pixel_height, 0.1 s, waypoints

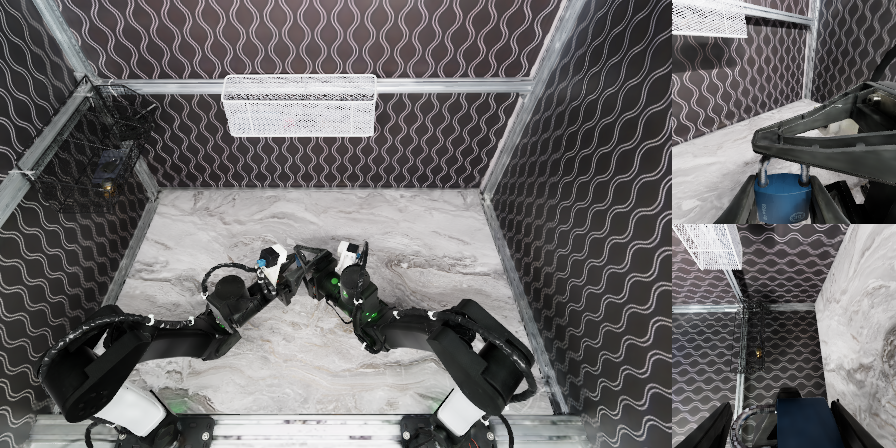R -83 689 451, -71 5 70, 2 100 -5, 71. L -87 696 446, 70 1 72, 72 -1 -70, 37. Camera 892, 0 78 63, 100 0 0

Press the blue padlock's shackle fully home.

R303260207500500501523 L300263195500500501463
